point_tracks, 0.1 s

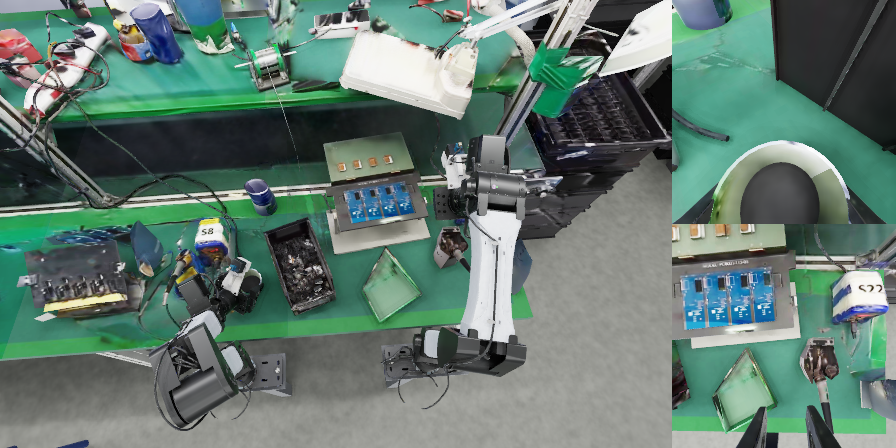R 243 -41 781, -3 3 100, 100 -8 3, 29. L -242 162 1004, 39 -33 86, 88 42 -24, 69. Camera 980, -2 -47 -88
0: (468.5, 200.0, 0.661)
1: (435.7, 206.0, 0.780)
2: (457.6, 204.3, 0.782)
10: (221.9, 303.8, 0.902)
11: (263.3, 288.8, 0.994)
12: (237.6, 274.4, 1.015)

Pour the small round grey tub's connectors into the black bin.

0: (468.5, 200.1, 0.661)
1: (435.5, 206.1, 0.780)
2: (457.7, 204.3, 0.782)
10: (222.3, 304.8, 0.903)
11: (267.9, 291.8, 0.990)
12: (235.0, 273.1, 1.019)
